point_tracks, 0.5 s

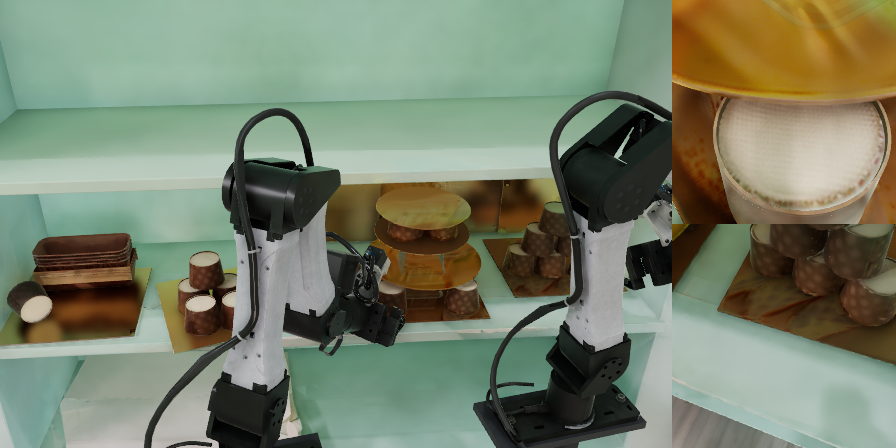R 473 68 1005, -33 20 92, 91 -18 36, 91. L 72 156 1113, 50 10 86, 82 27 -50, 91. Camera 680, 0 -88 -48
0: (697.3, 254.9, 0.895)
1: (606.6, 274.1, 0.985)
2: (658.3, 259.7, 1.026)
10: (343.6, 314.3, 1.010)
11: (404.3, 323.7, 1.085)
12: (350.4, 302.0, 1.141)

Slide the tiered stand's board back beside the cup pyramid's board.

0: (697.2, 255.0, 0.895)
1: (606.2, 274.2, 0.985)
2: (658.4, 259.7, 1.026)
10: (347.2, 312.2, 1.018)
11: (406.9, 322.9, 1.093)
12: (353.1, 301.5, 1.149)
